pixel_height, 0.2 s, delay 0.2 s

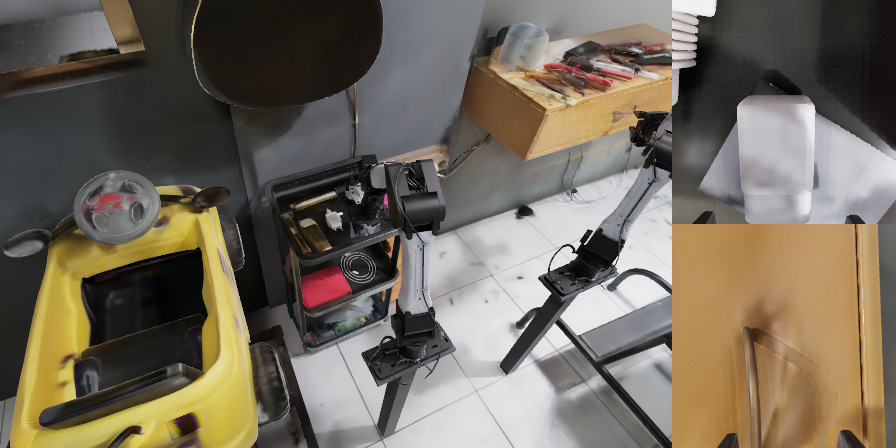R 938 692 1084, 6 24 97, 7 97 -25, 46. L 85 875 800, -11 98 19, 88 1 47, 57. Camera 912, 0 73 68, 100 0 0

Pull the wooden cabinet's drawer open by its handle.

R632115225504502499485 L363227029502500500499
